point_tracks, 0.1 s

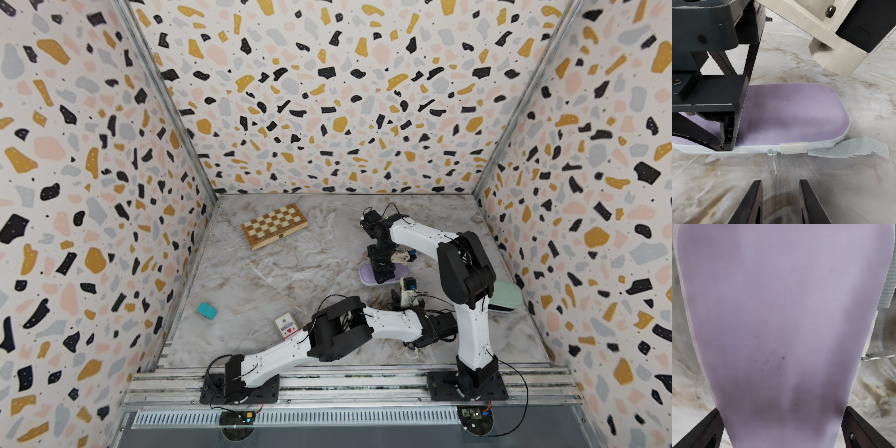R 143 161 953, -4 65 76, 15 75 -64, 78. L 203 222 907, -14 -47 87, 99 -10 11, 25. Camera 870, 1 -64 -77
0: (383.7, 250.8, 0.862)
1: (374.3, 259.0, 0.985)
2: (381.4, 283.8, 0.922)
10: (412.2, 320.3, 0.802)
11: (404.8, 291.1, 0.909)
12: (391.6, 292.9, 0.905)

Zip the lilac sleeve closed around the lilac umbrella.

0: (383.9, 251.5, 0.865)
1: (376.5, 264.7, 0.974)
2: (380.7, 279.1, 0.937)
10: (408.7, 319.3, 0.812)
11: (401.2, 290.7, 0.919)
12: (389.9, 292.0, 0.915)
